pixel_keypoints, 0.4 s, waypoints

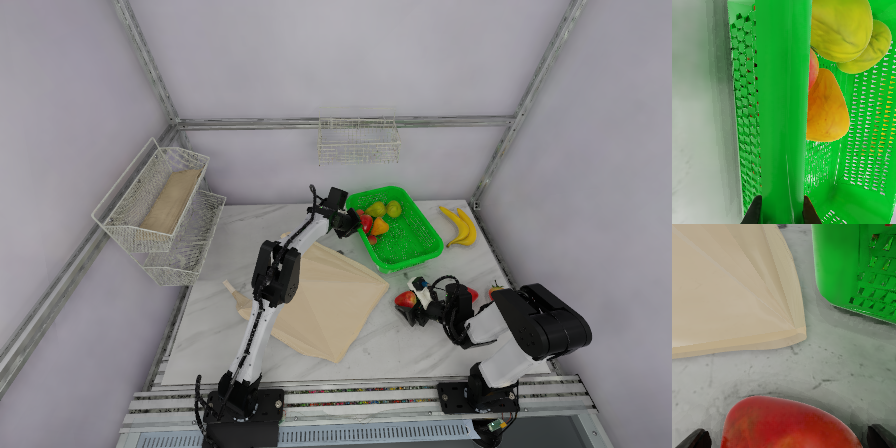R 232 250 901, -63 -12 76, 70 -52 50, 83. L 84 13 1009, 59 18 79, 69 -63 -37, 18. Camera 860, 0 -66 -75

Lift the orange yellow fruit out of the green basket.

R603630500559626500579594502 L504496500525501502520509498
